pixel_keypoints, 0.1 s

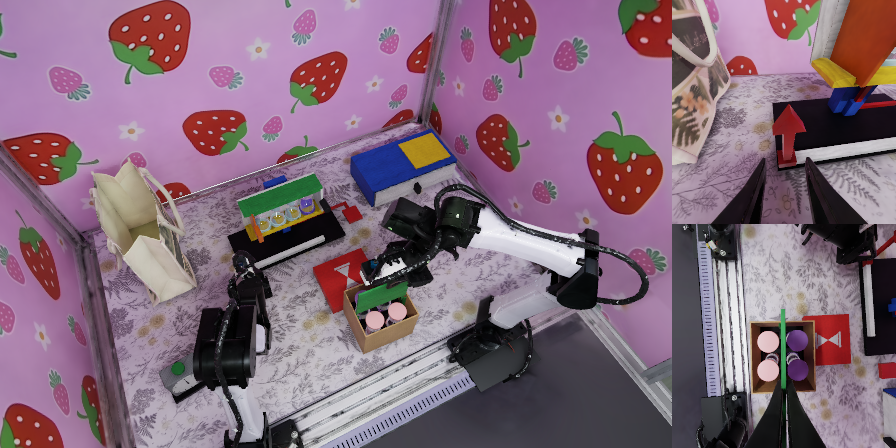R 119 129 964, -40 62 68, -38 -79 49, 4. L -237 125 1165, -30 -55 78, 95 -27 17, 40. Camera 1096, -1 -56 -83

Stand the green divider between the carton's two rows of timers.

R582545512555596513552586509 L417618500423565501397577499
